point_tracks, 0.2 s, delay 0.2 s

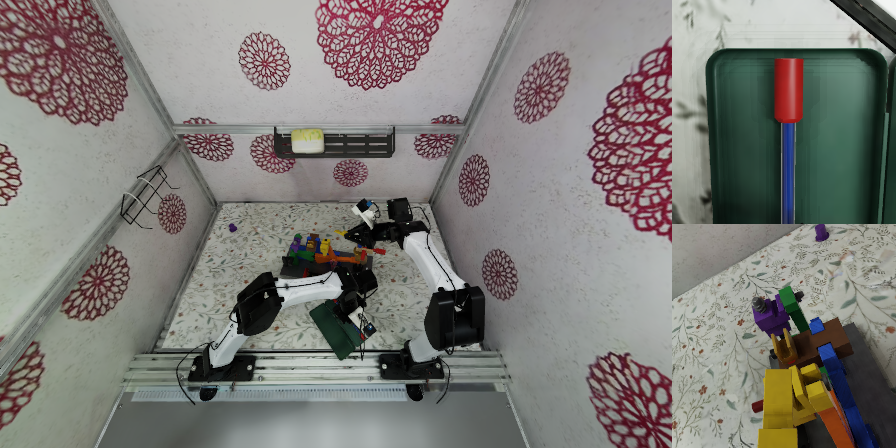R 43 37 774, -89 11 43, 35 -44 83, 14. L 60 344 825, 17 77 61, -80 47 -36, 14. Camera 887, 0 -64 -77
0: (384.0, 231.8, 0.722)
1: (347.3, 237.5, 0.760)
2: (350.3, 232.6, 0.788)
10: (348.0, 301.1, 0.751)
11: (349.0, 323.0, 0.818)
12: (356.4, 317.1, 0.831)

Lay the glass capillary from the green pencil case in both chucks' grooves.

0: (384.0, 231.7, 0.722)
1: (347.9, 236.4, 0.766)
2: (349.7, 233.6, 0.782)
10: (348.0, 302.8, 0.758)
11: (348.6, 324.5, 0.825)
12: (355.7, 318.8, 0.837)
